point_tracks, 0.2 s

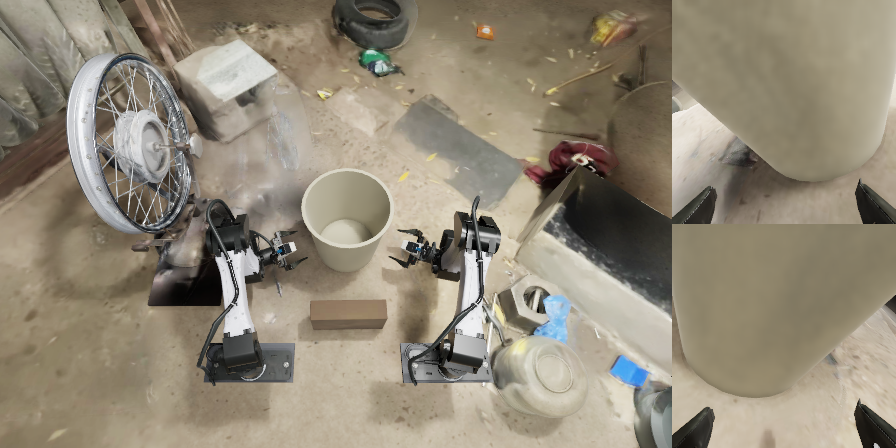R 210 70 1214, -87 -29 40, 33 -94 4, 91. L -127 75 1215, 88 -29 37, 34 94 -7, 91. Camera 1213, -1 -47 -88
0: (430.2, 255.5, 1.166)
1: (391.2, 259.3, 1.211)
2: (401.6, 229.2, 1.216)
10: (266.4, 256.9, 1.170)
11: (304.7, 260.6, 1.211)
12: (294.0, 230.5, 1.219)

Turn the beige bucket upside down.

0: (429.4, 257.4, 1.165)
1: (390.3, 262.0, 1.208)
2: (400.3, 231.4, 1.216)
10: (267.1, 257.9, 1.173)
11: (305.4, 262.0, 1.212)
12: (295.0, 231.7, 1.220)
